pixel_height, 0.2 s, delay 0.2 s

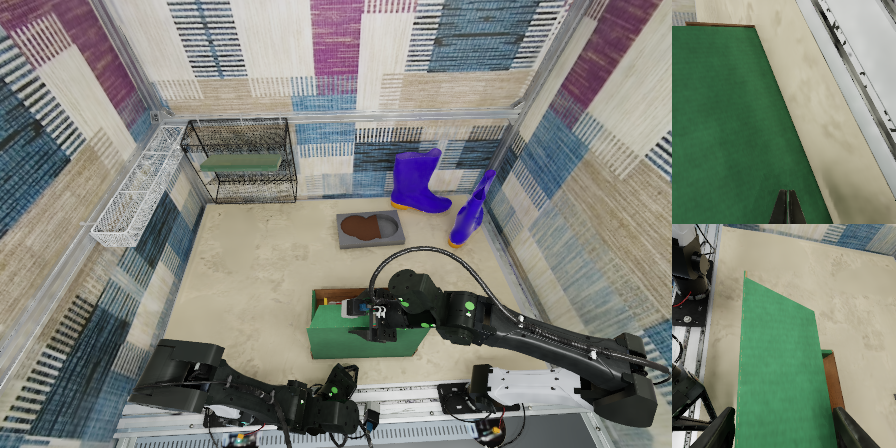R 37 633 245, -78 60 18, 4 -24 97, 60. L 42 826 175, 55 54 64, -35 84 -41, 0. Camera 878, -1 77 63, 100 1 0

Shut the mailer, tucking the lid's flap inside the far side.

R356310189459493487496 L354367051500501502500
